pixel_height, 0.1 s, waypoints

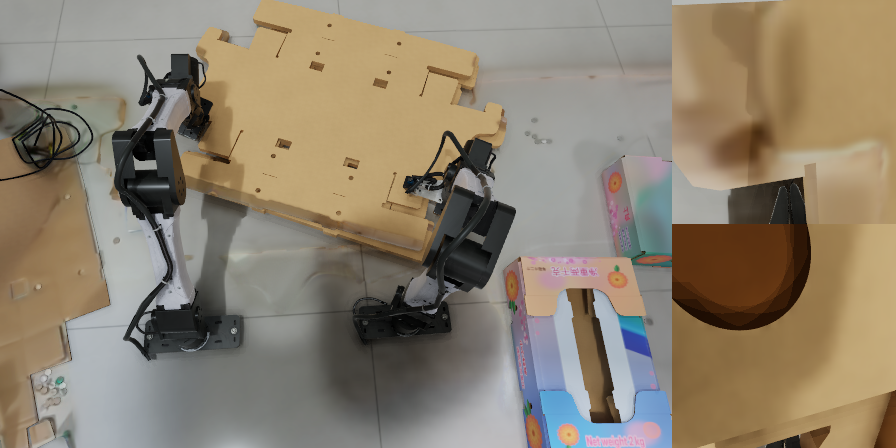R 305 987 441, 8 97 24, 31 -25 92, 0. L -319 986 647, -13 94 31, 37 -25 90, 0. Camera 1007, 3 93 36, 100 -4 0

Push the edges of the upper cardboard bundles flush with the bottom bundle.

R447199022502500499500 L202120021502500501500
